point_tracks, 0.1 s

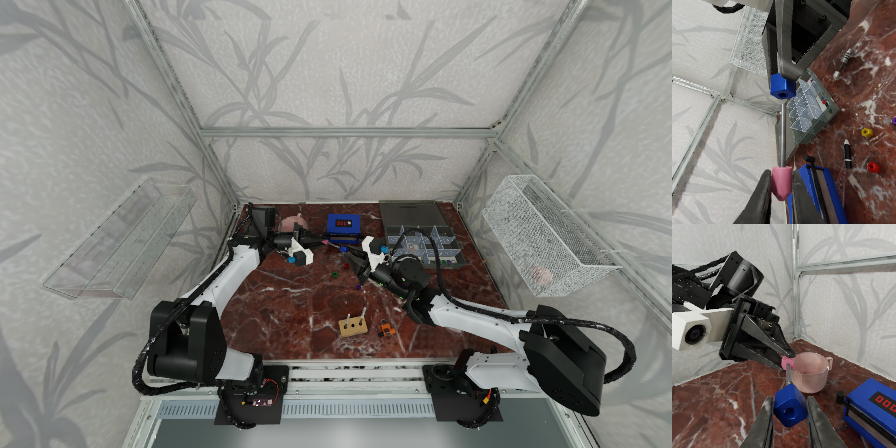R 33 80 621, -81 -49 33, 58 -60 55, 21. L -42 54 660, 97 3 24, -12 92 37, 13. Camera 798, -1 -63 -77
0: (383.8, 274.9, 0.582)
1: (343.4, 256.4, 0.610)
2: (351.3, 246.9, 0.632)
10: (282.3, 240.7, 0.632)
11: (321.8, 246.1, 0.666)
12: (322.8, 236.5, 0.654)

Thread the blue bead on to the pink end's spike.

0: (383.8, 274.9, 0.582)
1: (345.5, 253.9, 0.615)
2: (349.3, 249.3, 0.626)
10: (282.2, 239.7, 0.631)
11: (321.9, 243.4, 0.662)
12: (322.6, 237.6, 0.655)
